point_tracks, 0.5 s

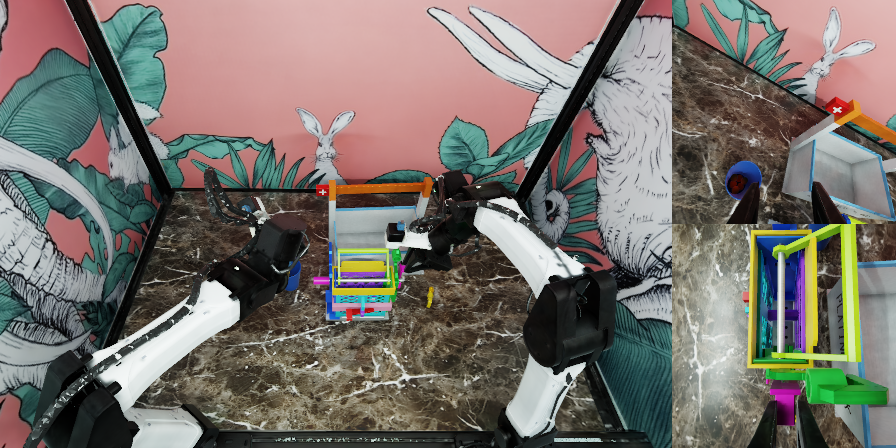R 162 92 838, -52 57 64, -1 -75 66, 13. L -113 20 794, -4 -37 93, 87 -47 -15, 35. Camera 887, 1 -64 -76
0: (447.9, 235.7, 0.761)
1: (410.4, 271.8, 0.827)
2: (408.4, 259.6, 0.848)
10: (275.4, 259.7, 0.682)
11: (292.9, 227.2, 0.790)
12: (270.7, 239.5, 0.798)

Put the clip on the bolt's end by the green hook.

0: (447.4, 236.5, 0.760)
1: (410.8, 271.2, 0.830)
2: (409.6, 263.8, 0.843)
10: (275.6, 259.7, 0.682)
11: (293.1, 227.1, 0.789)
12: (270.6, 239.6, 0.798)
